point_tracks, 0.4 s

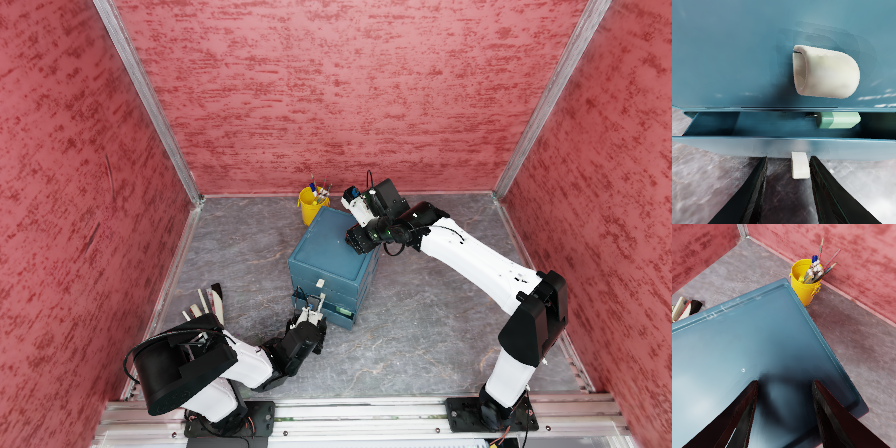R 55 26 822, -41 12 91, 76 -50 41, 53. L -56 261 889, 29 -29 91, 93 30 -20, 41. Camera 880, 0 -65 -76
0: (382.7, 229.3, 0.713)
1: (346.7, 241.7, 0.807)
2: (367.7, 227.0, 0.837)
10: (298.7, 346.2, 0.780)
11: (326.0, 322.6, 0.883)
12: (305.9, 314.7, 0.896)

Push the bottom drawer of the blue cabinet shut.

0: (382.7, 235.5, 0.728)
1: (349.5, 250.8, 0.823)
2: (370.4, 236.1, 0.853)
10: (303.4, 339.0, 0.783)
11: (332.5, 312.7, 0.878)
12: (312.5, 305.0, 0.893)
